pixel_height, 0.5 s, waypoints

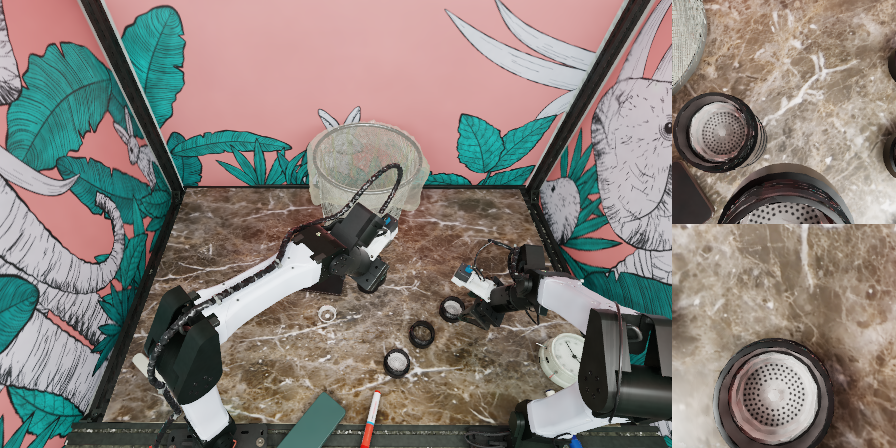R 322 832 433, -46 84 29, 55 1 84, 68. L 79 693 453, 41 82 40, 71 -1 -71, 52. Camera 890, 0 77 64, 100 0 0

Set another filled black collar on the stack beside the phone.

R467304066505497502501 L366255184500492501459
